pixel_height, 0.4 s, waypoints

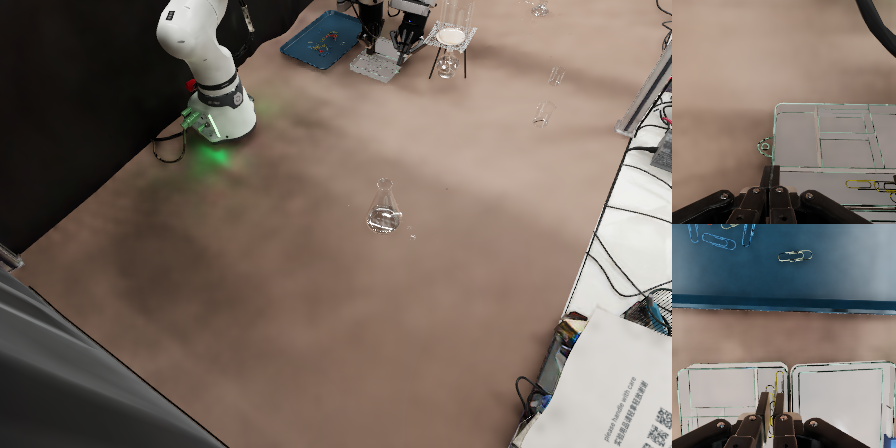R 55 864 1284, 0 100 0, 58 0 82, 8. L 148 872 1221, -35 77 -53, -83 0 55, 2. Camera 900, -6 82 56, 100 7 0

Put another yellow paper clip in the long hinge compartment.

R372049038500498499499 L401062028500499499498
